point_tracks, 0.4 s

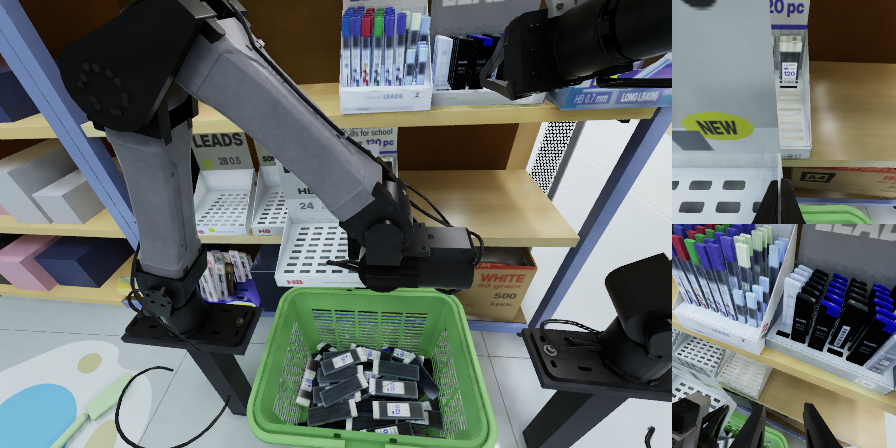R 195 -179 347, -18 -21 96, 96 -26 13, 30. L 80 1 519, 14 -27 95, 99 -2 -15, 3. Camera 405, -8 -79 -61
0: (610.8, 30.4, 0.232)
1: (482.2, 76.9, 0.344)
2: (519.4, 69.0, 0.350)
10: (382.1, 248.2, 0.405)
11: (388.0, 224.2, 0.518)
12: (374.7, 224.4, 0.521)

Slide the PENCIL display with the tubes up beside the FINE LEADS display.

0: (683.1, -22.1, 0.205)
1: (512.1, 40.1, 0.312)
2: (549.6, 33.9, 0.322)
10: (432.1, 257.1, 0.408)
11: (423.7, 233.4, 0.522)
12: (411.6, 232.6, 0.524)
